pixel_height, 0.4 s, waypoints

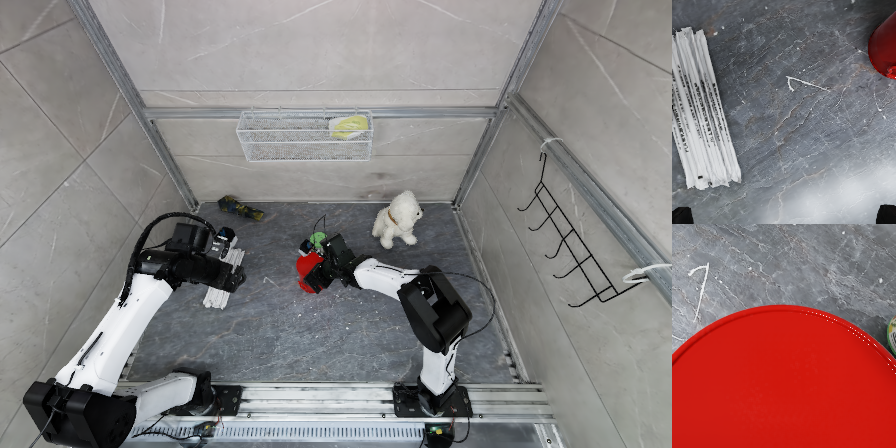R -75 799 476, -57 73 39, 56 0 83, 93. L -304 677 394, 16 89 43, 94 0 -34, 94. Camera 886, 0 76 65, 100 1 0

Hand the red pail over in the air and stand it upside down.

R313272090502500502472 L228274209499499500501
